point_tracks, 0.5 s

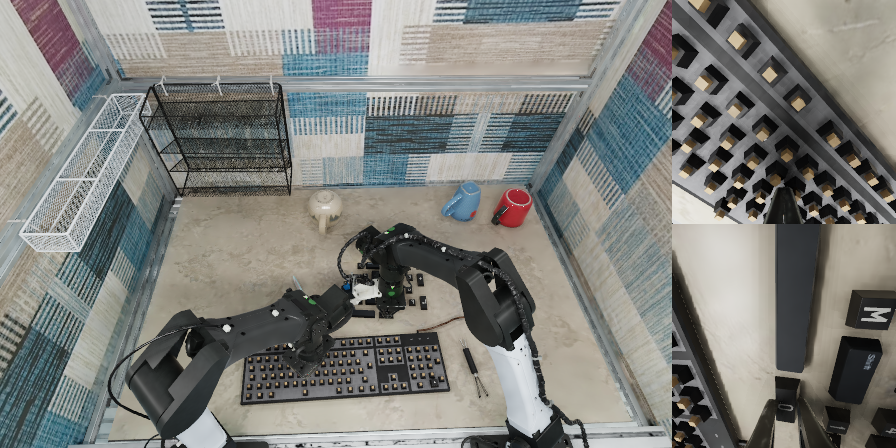R 127 217 955, 1 76 65, 4 -65 76, 15. L -55 316 865, 1 65 76, 66 -57 48, 0. Camera 899, -2 -63 -78
0: (391.3, 279.6, 0.877)
1: (387.7, 317.5, 0.942)
2: (386.8, 305.8, 0.969)
10: (308.3, 342.4, 0.773)
11: (314.6, 361.1, 0.870)
12: (308.4, 367.8, 0.860)

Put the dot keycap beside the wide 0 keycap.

0: (391.9, 276.8, 0.870)
1: (388.8, 316.3, 0.933)
2: (387.8, 302.6, 0.964)
10: (310.0, 344.4, 0.786)
11: (316.7, 361.7, 0.884)
12: (310.7, 368.4, 0.874)
